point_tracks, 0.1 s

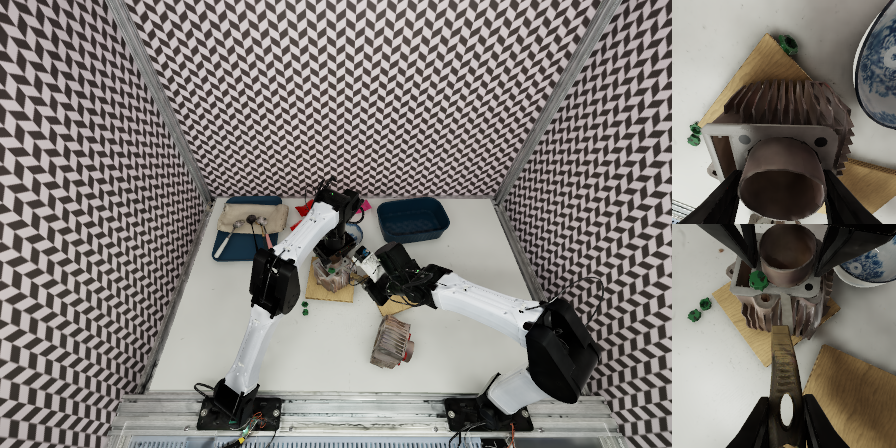R 93 168 863, -43 18 88, 68 -58 45, 23. L -5 108 937, -1 66 76, 78 -46 41, 65. Camera 899, -1 -63 -78
0: (394.5, 283.2, 0.756)
1: (364.1, 289.0, 0.853)
2: (373.7, 278.8, 0.872)
10: (334.8, 234.6, 0.846)
11: (345.2, 252.3, 0.954)
12: (323.3, 266.6, 0.919)

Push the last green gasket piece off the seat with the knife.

0: (391.8, 281.9, 0.761)
1: (362.6, 285.9, 0.859)
2: (369.0, 279.0, 0.873)
10: (332.9, 233.3, 0.846)
11: (344.1, 250.3, 0.955)
12: (322.5, 265.1, 0.921)
